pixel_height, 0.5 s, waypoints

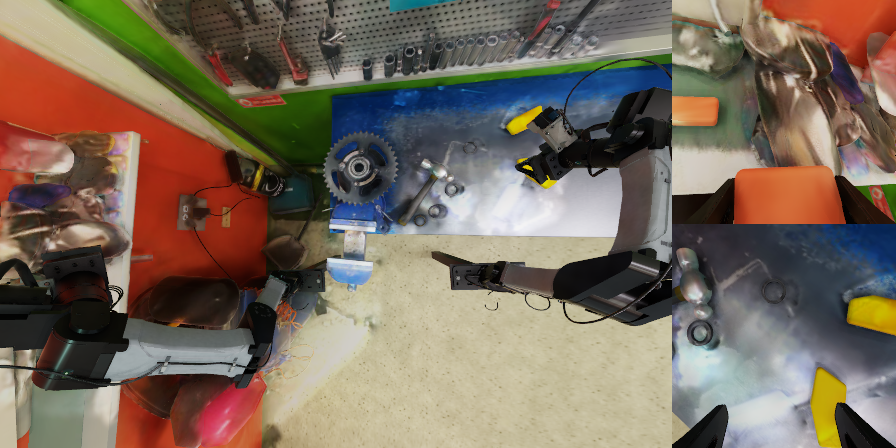R 368 691 192, -32 91 25, 77 10 63, 76. L -563 357 -66, -83 50 25, 12 -29 95, 70. Camera 826, -20 98 4, 98 20 0

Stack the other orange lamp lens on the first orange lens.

R546162088492510486501 L078293452473487495485
